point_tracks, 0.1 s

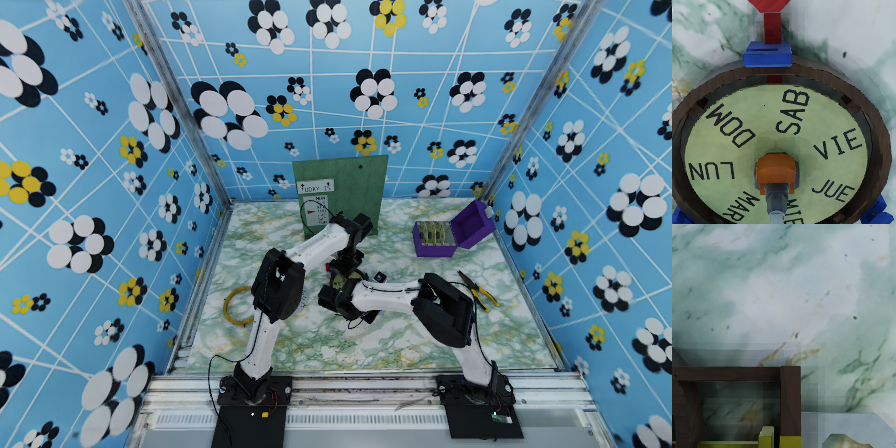R 115 262 908, 40 16 90, 76 50 -42, 15. L 38 166 918, 4 63 77, 66 -60 45, 32. Camera 893, -2 -64 -77
0: (358.7, 306.9, 0.799)
1: (366.2, 299.5, 0.915)
2: (374.8, 306.0, 0.900)
10: (346.6, 253.6, 0.825)
11: (352.0, 268.0, 0.930)
12: (342.1, 278.5, 0.906)

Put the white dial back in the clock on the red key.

0: (358.9, 307.1, 0.799)
1: (368.1, 301.6, 0.911)
2: (372.9, 305.4, 0.903)
10: (342.7, 253.4, 0.827)
11: (349.0, 267.2, 0.933)
12: (337.7, 279.0, 0.906)
